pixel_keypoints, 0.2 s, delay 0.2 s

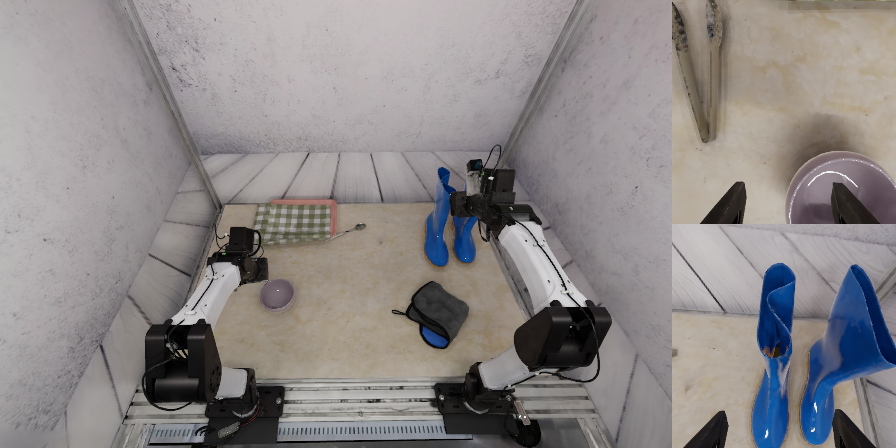R 376 -74 832, 5 -25 97, 99 -8 -7, 68. L -252 155 885, -5 26 96, 99 -11 8, 51. Camera 886, 0 -67 -75

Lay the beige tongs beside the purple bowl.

R645474500610464500644461499 L396547533420558526394565522
